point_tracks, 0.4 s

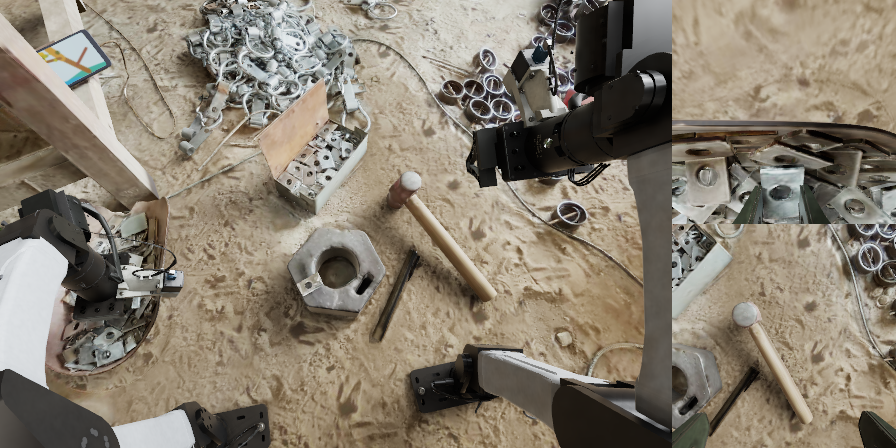R 231 -87 481, -8 -1 100, 99 -14 8, 92. L -366 133 610, -12 47 87, 15 88 -46, 24. Camera 682, 0 -41 -91
0: (569.9, 140.8, 0.362)
1: (465.5, 165.8, 0.477)
2: (543.2, 155.3, 0.486)
10: (91.5, 276.9, 0.505)
11: (123.5, 313.2, 0.600)
12: (126.6, 288.3, 0.620)

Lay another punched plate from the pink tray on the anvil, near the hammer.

0: (569.9, 140.7, 0.362)
1: (465.5, 165.7, 0.477)
2: (543.2, 155.2, 0.486)
10: (81.3, 267.1, 0.472)
11: (117.4, 305.3, 0.568)
12: (120.1, 282.5, 0.585)
